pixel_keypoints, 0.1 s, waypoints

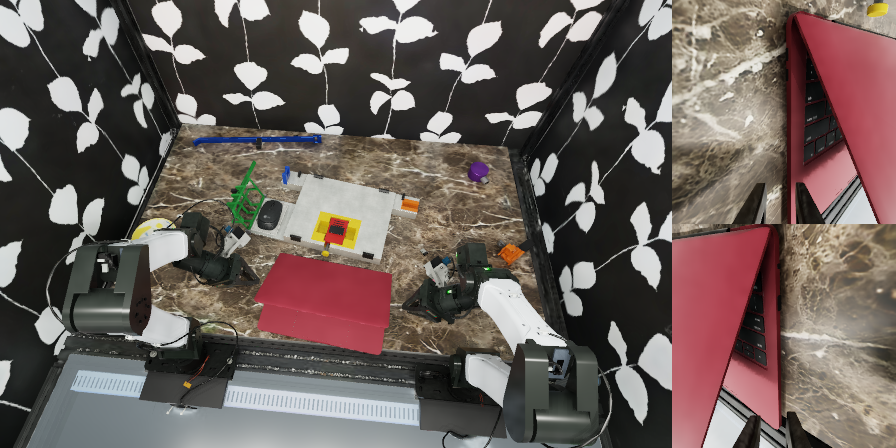R 172 196 877, -67 32 68, 71 53 45, 16. L -209 141 935, 70 39 61, 71 -25 -66, 17. Camera 909, 2 -54 -84

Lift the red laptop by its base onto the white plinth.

R615615518566622515573629514 L374560501420582503414586497
